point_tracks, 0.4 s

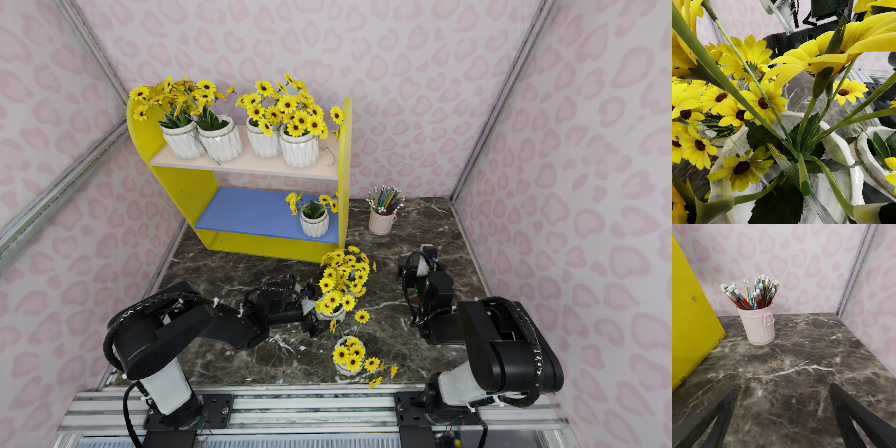R 253 112 798, 1 -59 81, 100 2 0, 94. L -12 240 729, 92 1 39, 26 73 -63, 87. Camera 799, 0 -64 -77
0: (426.5, 289.7, 0.701)
1: (397.8, 259.1, 0.798)
2: (433.8, 259.8, 0.798)
10: (290.7, 312.1, 0.683)
11: (336.6, 325.1, 0.696)
12: (327.4, 290.3, 0.763)

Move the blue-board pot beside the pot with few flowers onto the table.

0: (426.5, 289.7, 0.701)
1: (397.8, 259.0, 0.798)
2: (433.8, 259.7, 0.798)
10: (295.5, 316.6, 0.713)
11: (338.0, 323.6, 0.729)
12: (333.7, 301.7, 0.770)
